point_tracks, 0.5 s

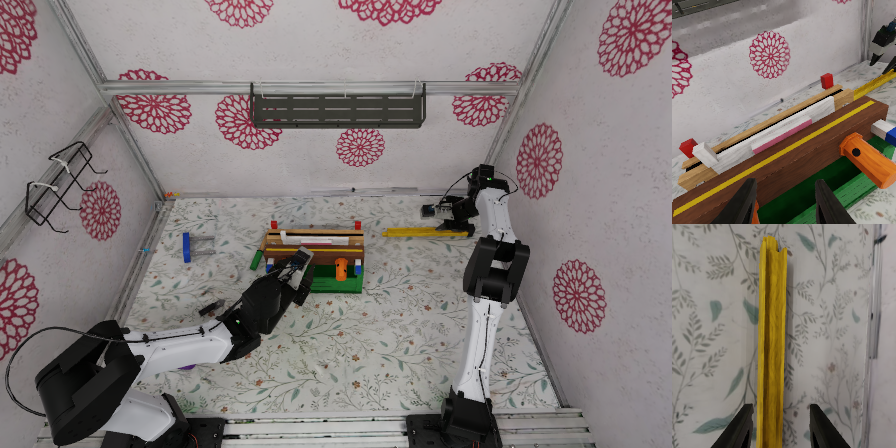R 317 -7 1040, -39 28 88, -4 -96 29, 42. L -79 95 817, 39 -57 72, 86 51 -7, 44. Camera 881, -1 -64 -77
0: (466.6, 209.2, 0.935)
1: (439.6, 231.3, 1.031)
2: (437.1, 212.3, 1.049)
10: (278.2, 298.9, 0.730)
11: (315.0, 269.8, 0.815)
12: (292.4, 256.1, 0.819)

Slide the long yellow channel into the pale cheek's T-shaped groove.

0: (464.2, 210.7, 0.936)
1: (436.3, 233.9, 1.027)
2: (434.1, 215.0, 1.048)
10: (278.1, 298.9, 0.730)
11: (315.2, 270.0, 0.815)
12: (292.2, 256.0, 0.819)
